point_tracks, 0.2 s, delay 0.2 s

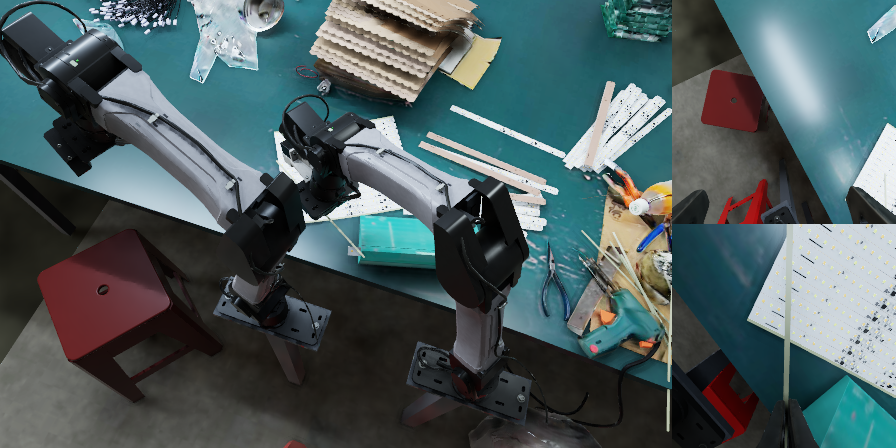R -28 -34 892, -14 32 94, 78 -55 31, 4. L -336 -128 714, -31 8 95, 74 -61 29, 92. Camera 885, 1 -45 -89
0: (328.8, 179.2, 0.780)
1: (315.6, 209.1, 0.888)
2: (325.9, 202.2, 0.896)
10: (99.0, 114.6, 0.601)
11: (143.7, 118.1, 0.731)
12: (78.0, 159.5, 0.698)

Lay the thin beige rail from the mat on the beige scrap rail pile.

0: (369.4, 178.8, 0.755)
1: (350.2, 204.8, 0.866)
2: (359.3, 199.7, 0.872)
10: (98.8, 114.5, 0.601)
11: (143.5, 118.2, 0.731)
12: (77.7, 159.5, 0.698)
